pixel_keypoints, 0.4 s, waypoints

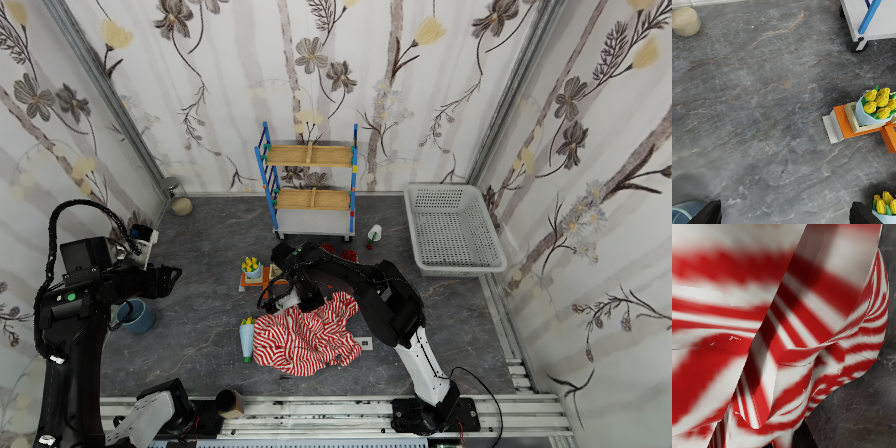R -80 235 916, -2 63 78, -40 -72 57, 9. L -406 110 738, 13 -9 99, 99 12 -12, 70. Camera 891, 0 -63 -77

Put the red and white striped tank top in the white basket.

R471580450476618454474610450 L287591500347574499310566501
